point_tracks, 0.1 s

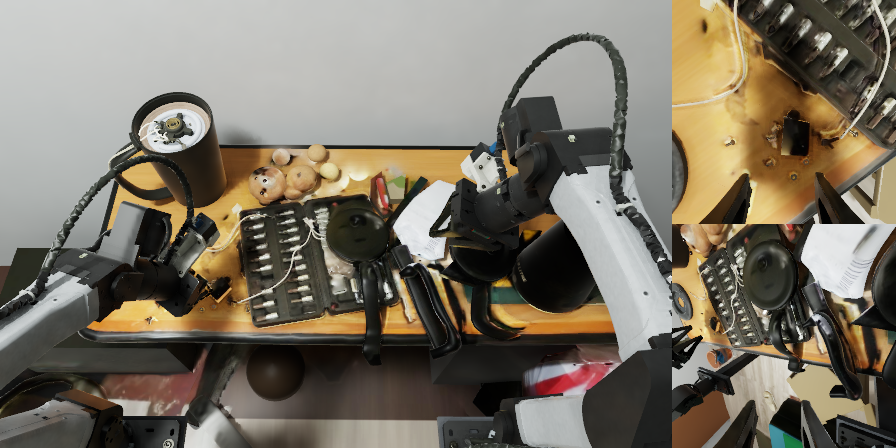R 157 15 710, -49 34 80, 86 37 36, 33. L -232 98 821, 27 15 95, 81 51 -31, 47. Camera 826, 0 -49 -87
0: (510.3, 203.1, 0.614)
1: (431.1, 228.1, 0.701)
2: (459.6, 241.4, 0.720)
10: (150.4, 280.3, 0.707)
11: (210.3, 294.5, 0.811)
12: (181.1, 272.6, 0.831)

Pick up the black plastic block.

0: (458.9, 208.5, 0.637)
1: (372.3, 225.3, 0.696)
2: (398.9, 242.3, 0.731)
10: (158.6, 280.6, 0.719)
11: (217.9, 290.8, 0.824)
12: (189.4, 269.4, 0.844)
